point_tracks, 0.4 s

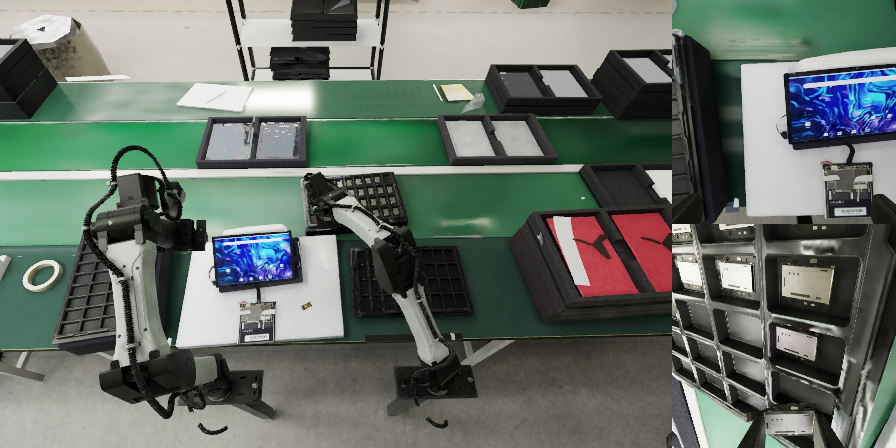R -35 -31 1128, -8 8 99, 10 99 -7, 28. L -354 32 795, -3 12 99, 100 -1 4, 94. Camera 990, 1 -55 -83
0: (327.6, 210.4, 1.009)
1: (324.7, 207.6, 1.129)
2: (326.2, 221.9, 1.126)
10: (159.0, 233.0, 0.676)
11: (208.6, 237.6, 0.797)
12: (158.8, 238.2, 0.793)

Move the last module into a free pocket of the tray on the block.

0: (327.2, 209.4, 1.009)
1: (324.4, 207.0, 1.129)
2: (325.7, 219.9, 1.127)
10: (159.0, 233.1, 0.676)
11: (208.6, 237.6, 0.797)
12: (158.8, 238.2, 0.793)
